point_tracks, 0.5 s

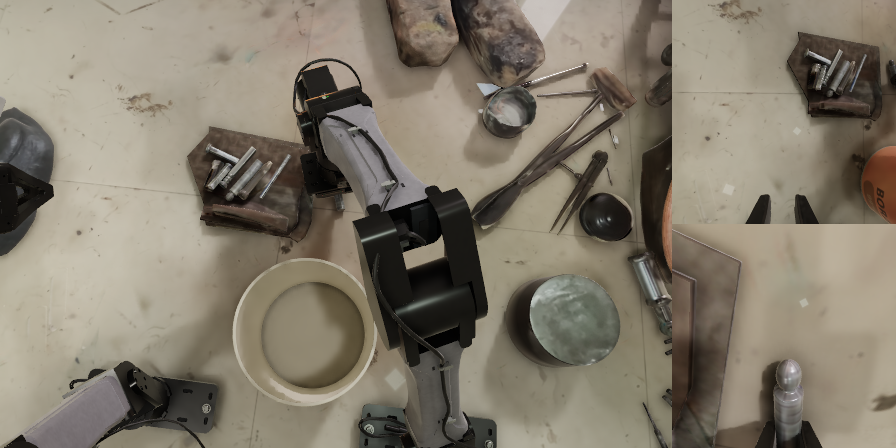R 1 -62 778, 0 27 96, 98 -21 5, 14. L -343 -38 516, 24 -16 96, 97 6 -23, 16. Camera 749, 0 -26 -97
0: (336.4, 159.3, 0.662)
1: (327.1, 189.9, 0.777)
2: (346.3, 185.9, 0.779)
10: (-83.2, 202.5, 0.401)
11: (48.1, 191.6, 0.512)
12: (22.5, 190.2, 0.520)

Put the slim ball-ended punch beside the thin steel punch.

0: (337.3, 147.3, 0.614)
1: (328.9, 181.3, 0.729)
2: (345.8, 177.9, 0.730)
10: (-83.1, 202.5, 0.401)
11: (47.7, 191.6, 0.512)
12: (23.0, 190.2, 0.520)
